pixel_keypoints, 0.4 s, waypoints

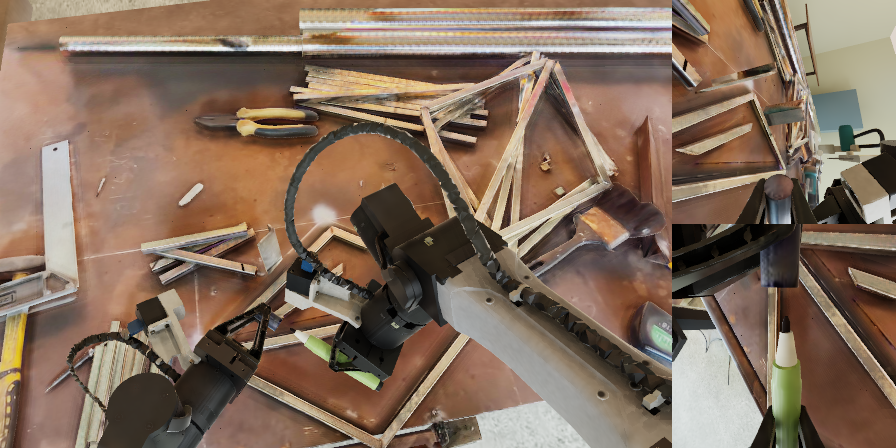R 5 158 605, -49 58 65, 37 -54 76, 16. L -90 110 609, 47 -64 61, 32 -52 -79, 18. Camera 702, 0 -47 -88

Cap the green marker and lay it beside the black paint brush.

R563626486499705498506685480 L358762488423623492419633475
